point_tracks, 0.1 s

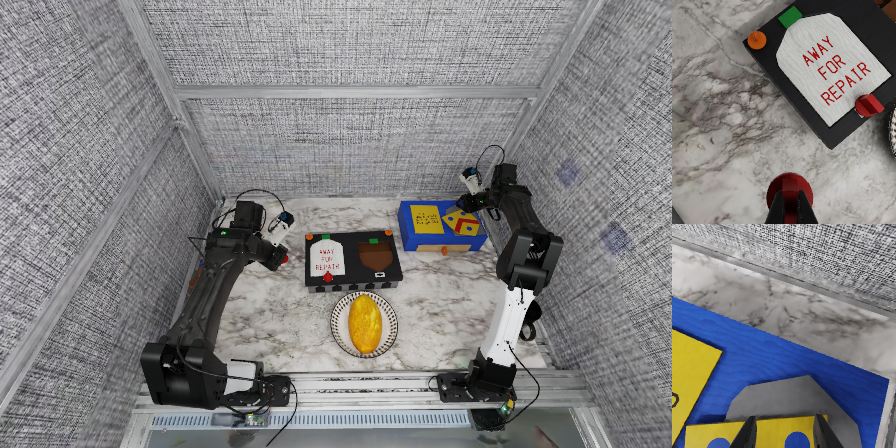R 466 -79 1023, -23 1 97, 93 -30 22, 35. L -156 88 789, 30 22 93, 81 45 -37, 8. Camera 889, 0 -63 -77
0: (487.5, 199.5, 0.906)
1: (456.5, 204.6, 1.016)
2: (468.9, 200.4, 1.029)
10: (257.5, 249.3, 0.678)
11: (284.9, 257.6, 0.784)
12: (277.5, 252.7, 0.794)

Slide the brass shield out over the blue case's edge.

0: (483.2, 199.8, 0.919)
1: (452.3, 205.9, 1.028)
2: (464.2, 201.5, 1.042)
10: (257.5, 249.3, 0.678)
11: (283.8, 256.9, 0.785)
12: (278.5, 253.4, 0.793)
